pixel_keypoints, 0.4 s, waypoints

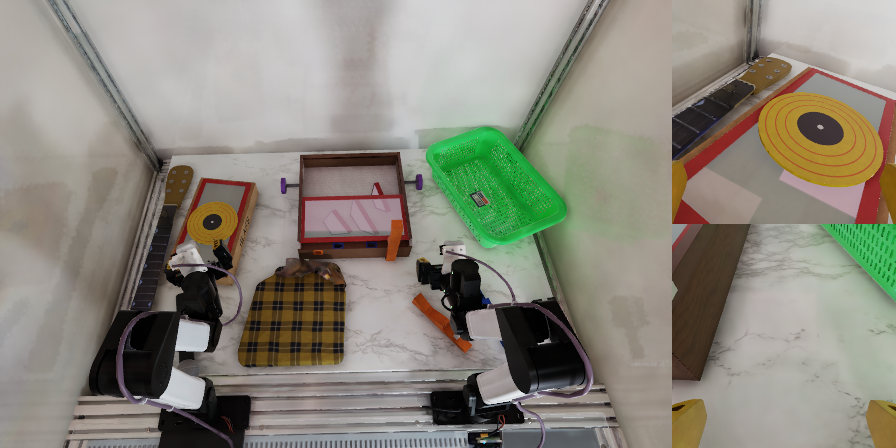R 277 96 1035, -6 -47 88, 100 -8 2, 82. L -349 67 974, -37 -70 61, 91 -42 8, 93. Camera 986, -1 -52 -85

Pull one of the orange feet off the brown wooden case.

R597614476568561466602557464
